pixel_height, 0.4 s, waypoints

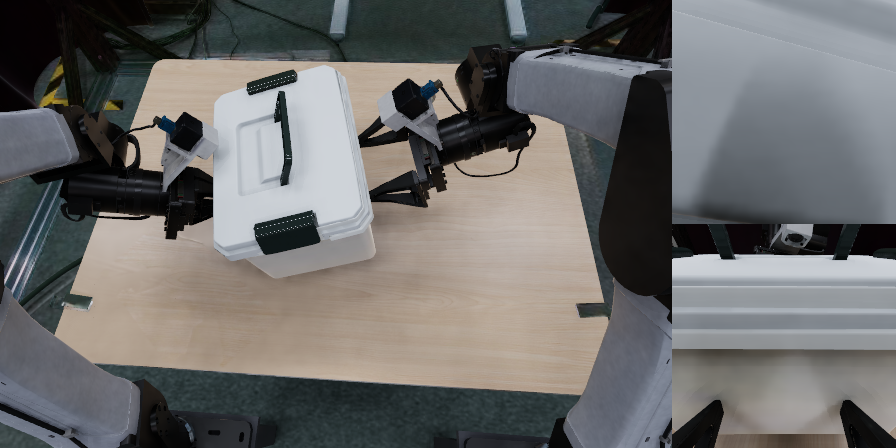R 26 450 304, -94 32 -13, -13 2 99, 86. L -154 478 272, 88 45 13, 26 -25 -93, 0. Camera 584, -3 90 44, 100 4 0

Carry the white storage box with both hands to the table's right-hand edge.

R401171142503507499499 L291179133501519477500
